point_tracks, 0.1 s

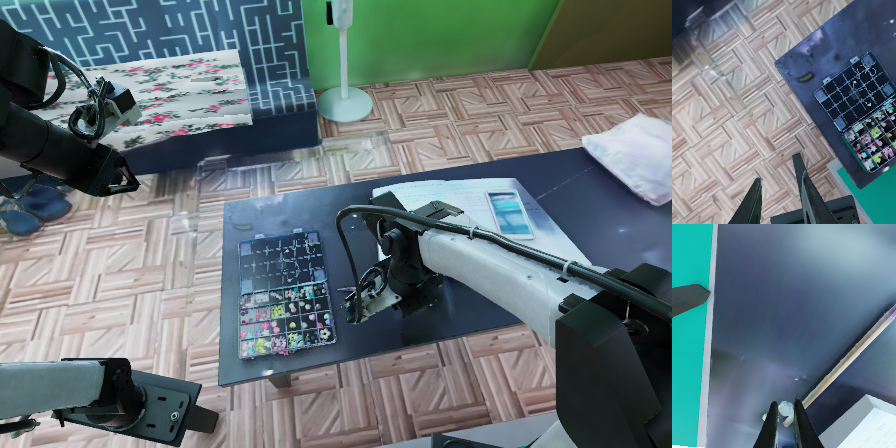R 114 142 651, 1 55 84, -46 -74 49, 9. L -320 -64 531, 18 21 96, 90 36 -25, 26. Camera 674, 0 -55 -84
0: (407.9, 273.2, 0.550)
1: (402.1, 307.9, 0.644)
2: (393.4, 294.5, 0.658)
10: (46.2, 148.0, 0.416)
11: (134.8, 186.5, 0.526)
12: (111.9, 176.4, 0.537)

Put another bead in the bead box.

0: (378.9, 264.8, 0.545)
1: (374.2, 297.5, 0.642)
2: (369.9, 287.8, 0.652)
10: (46.5, 148.0, 0.416)
11: (135.2, 186.5, 0.526)
12: (111.9, 176.1, 0.537)
